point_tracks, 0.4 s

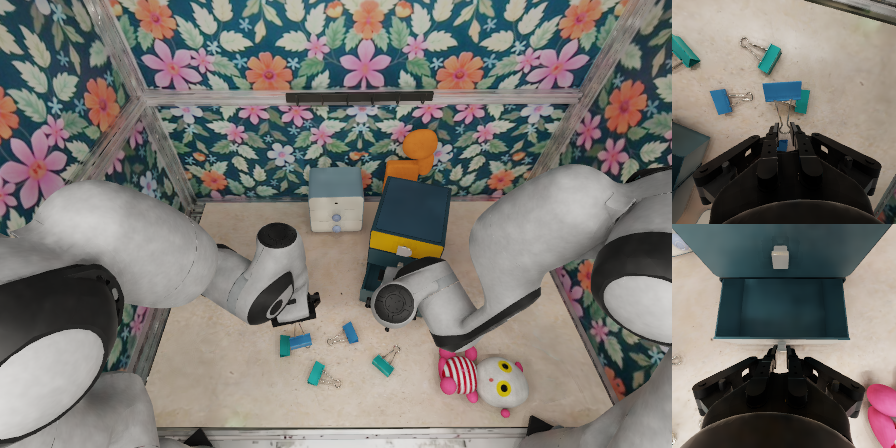R 146 229 914, 13 27 95, 96 22 -19, 14. L -100 231 851, 1 65 76, -98 17 -14, 18. Camera 889, -1 -65 -76
0: (391.5, 307.9, 0.800)
1: (384.2, 307.8, 0.918)
2: (396.7, 311.2, 0.911)
10: (290.5, 292.8, 0.760)
11: (288.4, 318.1, 0.848)
12: (303.3, 315.0, 0.853)

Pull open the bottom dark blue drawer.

0: (389.0, 322.0, 0.768)
1: (382.4, 329.9, 0.877)
2: (390.1, 332.1, 0.873)
10: (290.5, 292.7, 0.760)
11: (291.9, 317.4, 0.850)
12: (299.8, 315.7, 0.852)
